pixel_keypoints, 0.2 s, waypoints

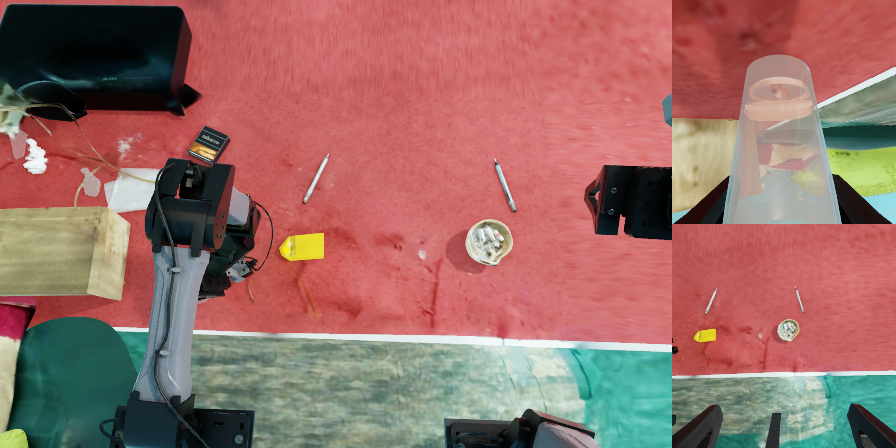R 326 -31 531, 2 -17 98, 100 6 -2, 92. L -313 131 1038, -69 54 49, 38 84 -38, 64. Camera 1105, 0 -35 -94

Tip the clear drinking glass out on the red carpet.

R870482500 L397532459371591480366553471
